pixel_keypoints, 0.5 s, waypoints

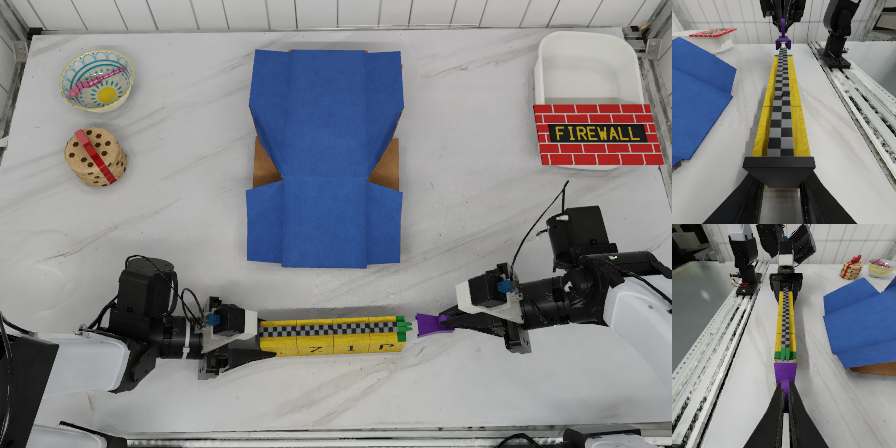R 147 123 751, -88 23 41, -5 -91 41, 7. L -98 165 820, 93 11 36, 4 92 -40, 35. Camera 846, 0 -40 -91

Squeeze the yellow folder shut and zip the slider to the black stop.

R707620504614654507612632503 L345668500431684508431663492
